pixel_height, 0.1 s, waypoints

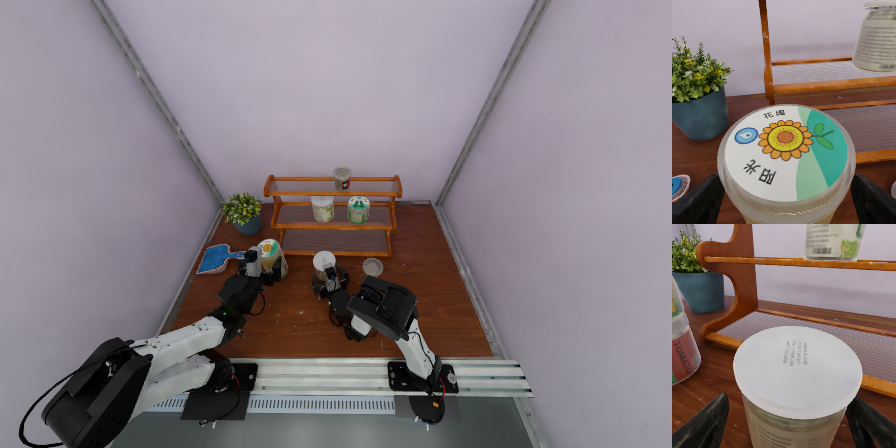R -57 716 373, -37 5 93, 93 -1 37, 90. L -260 635 382, 15 15 98, 99 1 -16, 89. Camera 780, -2 77 64, 100 2 0

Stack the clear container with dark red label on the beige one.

R331276087501504500501 L262265156499499500501
